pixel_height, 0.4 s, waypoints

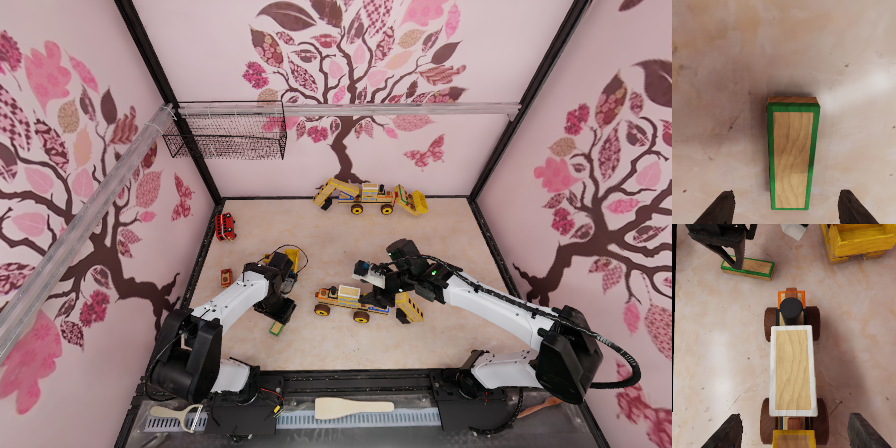R 80 727 347, -70 70 13, 18 0 98, 59. L -180 835 316, -1 100 -1, 91 0 -42, 58. Camera 887, 0 77 63, 100 0 0

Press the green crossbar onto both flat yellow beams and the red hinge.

R364290162500500500501 L280317043502500499501
